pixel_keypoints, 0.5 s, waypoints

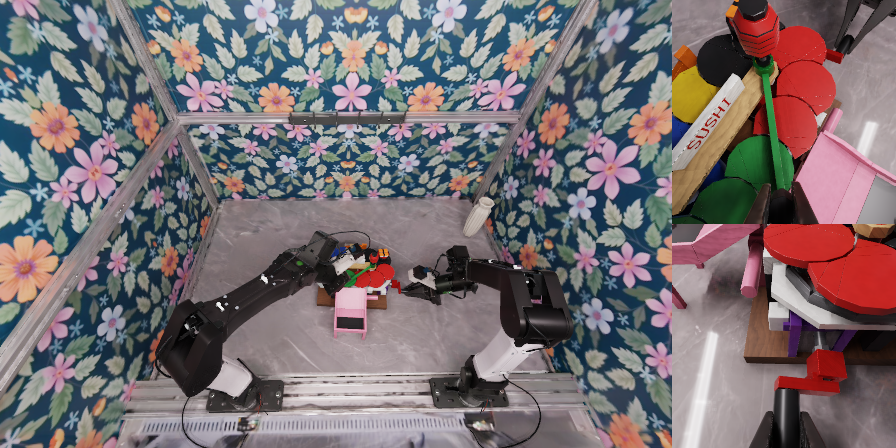R 236 219 888, -83 31 46, 8 -76 65, 15. L 30 159 812, 57 26 78, 45 69 -57, 14. Camera 883, 0 -64 -77

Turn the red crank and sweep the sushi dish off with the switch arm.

R609575500573592501571581493 L486572500512584503508575497
